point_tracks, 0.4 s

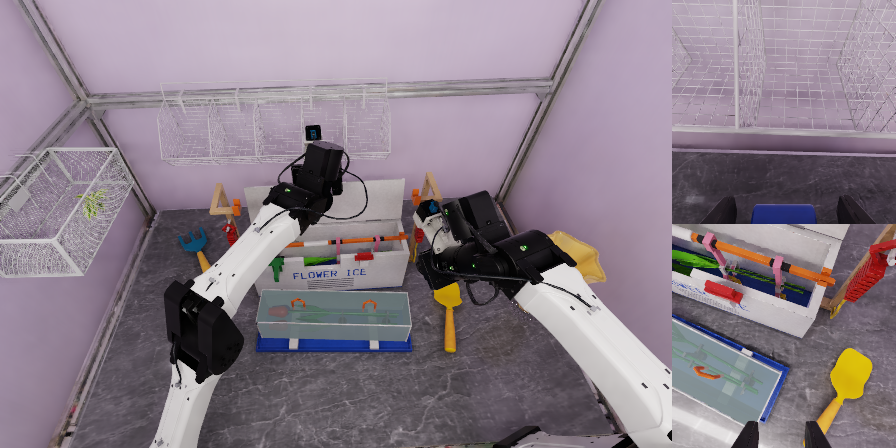R 180 79 675, -24 15 96, 91 -31 27, 29. L -43 -124 803, -5 -42 91, 100 -7 3, 60. Camera 809, -1 -67 -74
0: (464.1, 261.7, 0.560)
1: (417.2, 268.8, 0.668)
2: (438.2, 260.2, 0.682)
10: (317.6, 187.3, 0.694)
11: (334.5, 169.7, 0.804)
12: (300.3, 171.8, 0.802)

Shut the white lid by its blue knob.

0: (464.1, 261.7, 0.559)
1: (417.0, 268.9, 0.668)
2: (438.5, 260.1, 0.682)
10: (317.4, 188.6, 0.696)
11: (334.2, 172.2, 0.808)
12: (300.2, 173.9, 0.805)
